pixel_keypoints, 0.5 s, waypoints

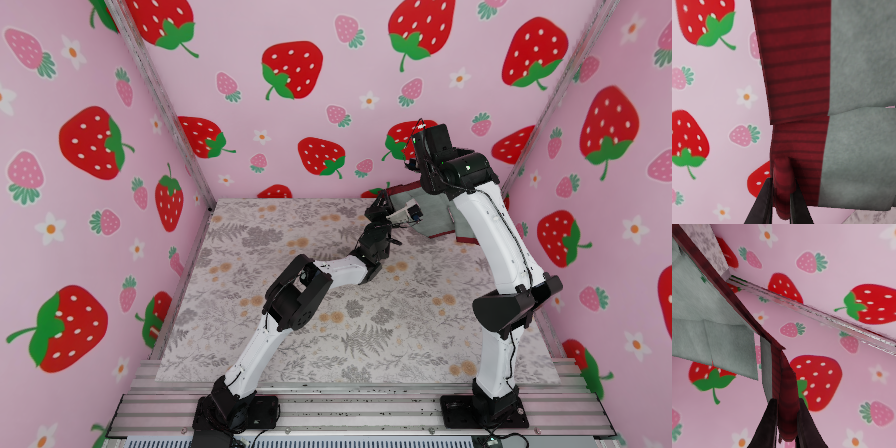R 316 -138 730, 66 -28 70, 1 -92 -38, 12. L 145 -86 902, 16 -89 43, 55 44 71, 11. Camera 896, -1 -64 -77

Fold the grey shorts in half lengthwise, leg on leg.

R625442485629446510632434518 L522464468543426468542418475
